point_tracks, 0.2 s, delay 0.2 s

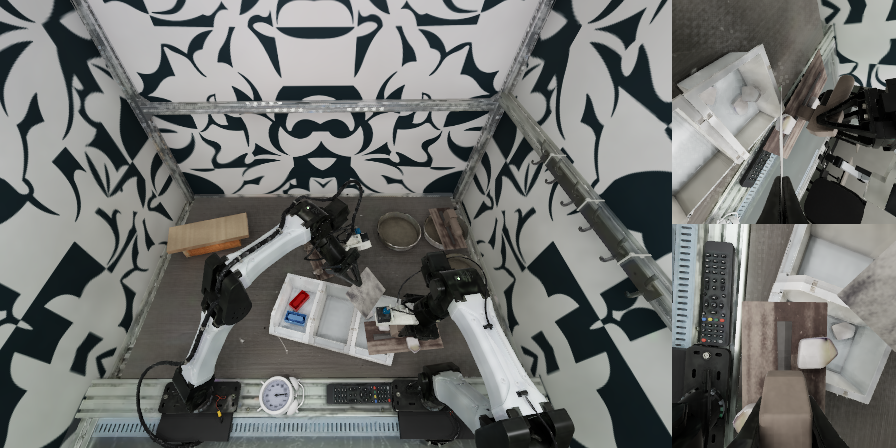R 163 261 720, -40 59 69, -9 -78 62, 28. L 57 154 764, 61 76 21, 52 -18 -84, 2. Camera 897, 0 -63 -78
0: (431.3, 309.4, 0.637)
1: (403.2, 337.7, 0.705)
2: (398.9, 318.7, 0.735)
10: (329.7, 248.4, 0.739)
11: (359.9, 281.9, 0.755)
12: (355.1, 282.0, 0.773)

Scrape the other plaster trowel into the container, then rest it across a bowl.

0: (430.9, 309.6, 0.636)
1: (401.2, 331.2, 0.715)
2: (399.6, 323.2, 0.728)
10: (334.2, 248.2, 0.736)
11: (365.1, 280.2, 0.758)
12: (360.6, 280.2, 0.775)
